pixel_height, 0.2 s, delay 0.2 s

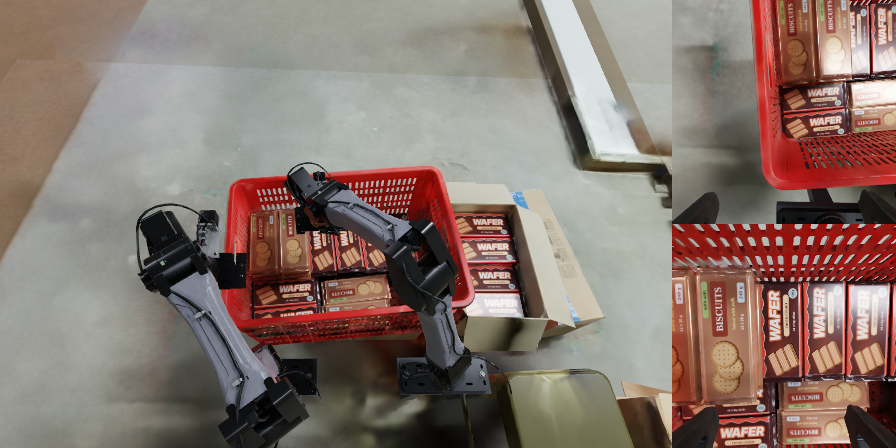R -42 857 477, -4 93 36, 100 1 7, 83. L -244 716 283, -1 93 37, 100 0 3, 92. Camera 1480, 0 88 48, 100 0 0

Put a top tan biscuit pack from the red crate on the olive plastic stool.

R306223586501500498499
